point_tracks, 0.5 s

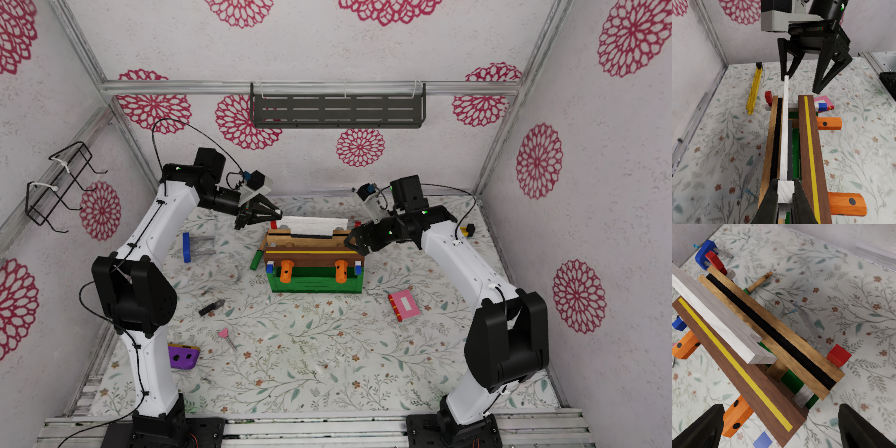R 60 28 837, -60 15 79, 71 -36 61, 83. L -142 -23 807, 91 24 33, 0 81 -59, 10. Camera 881, -1 -64 -77
0: (395.9, 228.4, 0.743)
1: (346.0, 243.4, 0.806)
2: (373.5, 227.7, 0.869)
10: (225.9, 201.0, 0.767)
11: (276.2, 219.3, 0.798)
12: (277.5, 209.5, 0.816)

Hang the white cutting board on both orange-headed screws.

0: (395.8, 228.5, 0.744)
1: (346.1, 243.6, 0.808)
2: (373.6, 228.0, 0.870)
10: (228.0, 207.1, 0.789)
11: (277.8, 222.0, 0.813)
12: (278.8, 215.8, 0.826)
